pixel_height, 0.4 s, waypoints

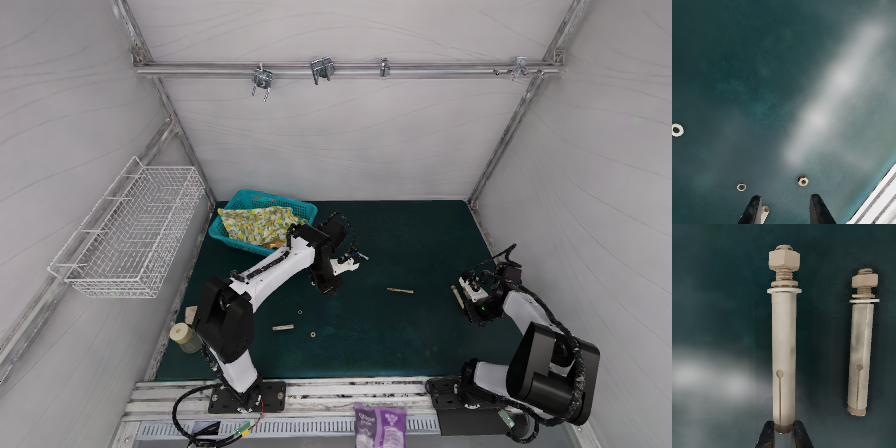R 427 846 354, -9 95 29, 98 2 22, 10. L -12 740 375, 20 98 -3, 51 -13 -85, 27. Camera 882, 0 76 65, 100 -1 0

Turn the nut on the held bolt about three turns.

R472313024500503497490 L326290143500480502501
